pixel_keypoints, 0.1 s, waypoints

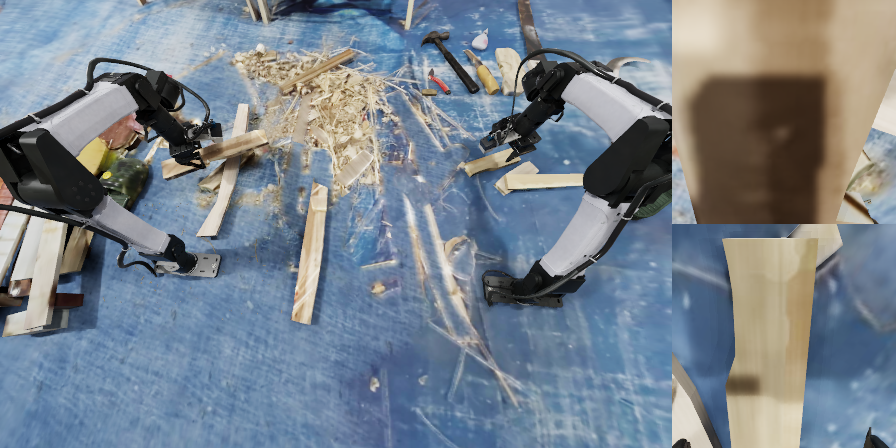R 517 -235 735, 2 32 95, -35 -88 31, 77. L -420 -207 727, 11 33 94, 32 88 -35, 63. Camera 716, -4 -33 -94

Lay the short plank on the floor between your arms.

R697351505678413502660373507 L336360500366408510364392491
